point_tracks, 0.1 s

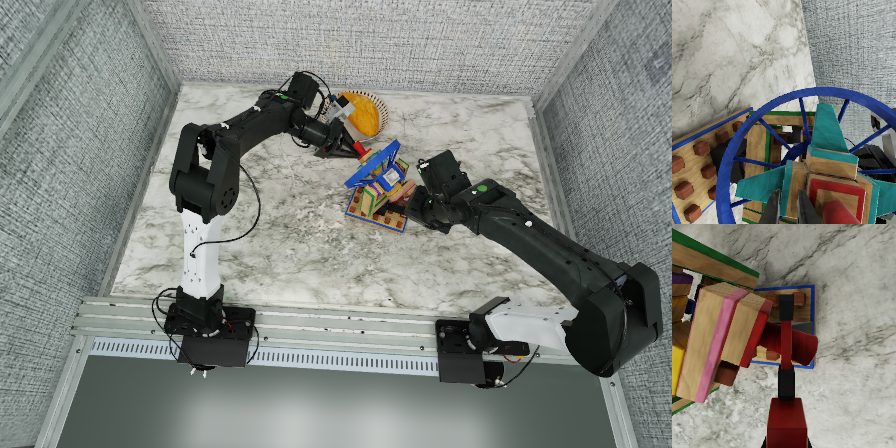R 182 -26 838, -19 3 98, 88 46 16, 8. L 49 -171 882, 89 36 30, 37 -16 -91, 10. Camera 865, 0 -46 -89
0: (440.8, 208.9, 0.720)
1: (410.8, 209.7, 0.835)
2: (421.0, 215.3, 0.840)
10: (311.0, 130.8, 0.846)
11: (359.2, 150.4, 0.868)
12: (353.9, 154.6, 0.896)

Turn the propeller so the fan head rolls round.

0: (440.9, 208.9, 0.720)
1: (412.3, 210.5, 0.836)
2: (419.7, 214.6, 0.839)
10: (314.6, 123.6, 0.825)
11: (362.1, 147.8, 0.849)
12: (359.3, 144.8, 0.877)
